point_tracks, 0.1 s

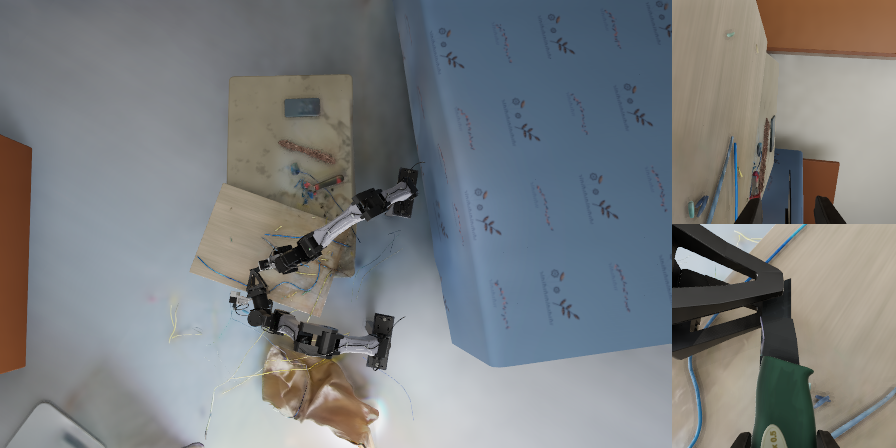R -234 152 1391, -65 26 71, -27 -96 10, 36. L -318 193 1395, -28 -93 23, -7 -22 -97, 31. Camera 1496, 0 -14 -99
0: (293.1, 257.3, 1.306)
1: (277.4, 270.4, 1.388)
2: (273.7, 256.3, 1.394)
10: (261.3, 304.2, 1.367)
11: (252.3, 273.2, 1.370)
12: (256.0, 274.3, 1.419)

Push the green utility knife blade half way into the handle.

0: (292.6, 257.5, 1.307)
1: (275.6, 265.8, 1.392)
2: (274.4, 260.8, 1.394)
10: (264.0, 312.2, 1.357)
11: (255.3, 280.9, 1.360)
12: (258.9, 281.8, 1.409)
